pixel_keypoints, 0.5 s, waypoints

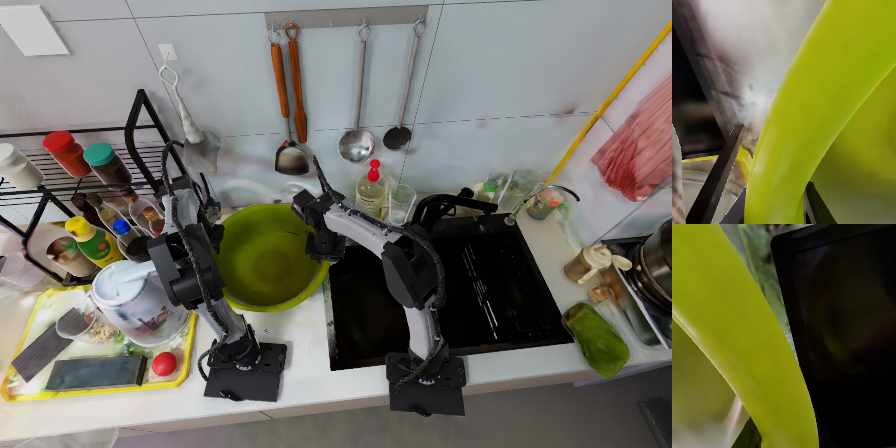R -29 103 952, -3 58 81, 99 11 -4, 30. L -352 75 963, -1 59 81, 100 7 -4, 30. Camera 957, 1 -56 -83

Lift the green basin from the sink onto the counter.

R490526509485555513498557513 L366506503385537510372535509
